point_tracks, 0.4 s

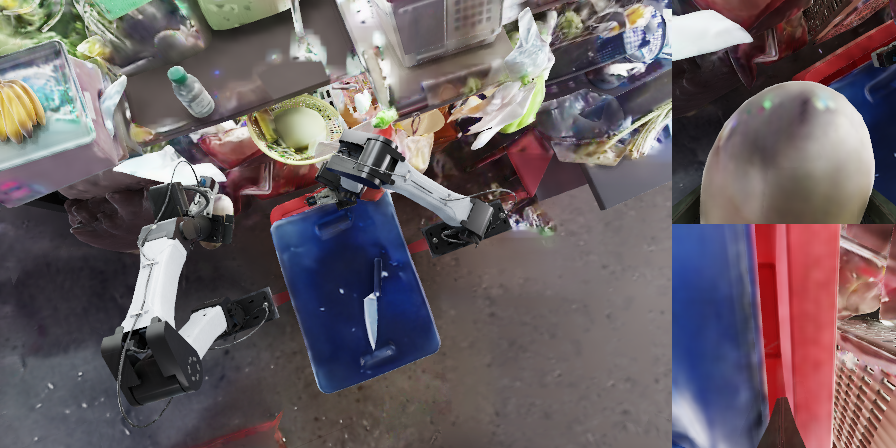R 2 -91 1246, -22 9 97, -32 -95 2, 0. L -301 -5 943, 8 -13 99, 99 15 -6, 89. Camera 867, -4 -12 -99
0: (345.5, 189.6, 1.130)
1: (337.7, 199.1, 1.246)
2: (335.7, 193.4, 1.247)
10: (192.6, 228.5, 0.824)
11: (235.9, 225.3, 0.939)
12: (193.4, 218.5, 0.946)

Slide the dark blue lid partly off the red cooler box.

0: (350.0, 204.9, 1.135)
1: (343.2, 217.9, 1.249)
2: (341.2, 212.3, 1.252)
10: (192.7, 228.6, 0.824)
11: (232.1, 224.8, 0.940)
12: (197.1, 219.2, 0.946)
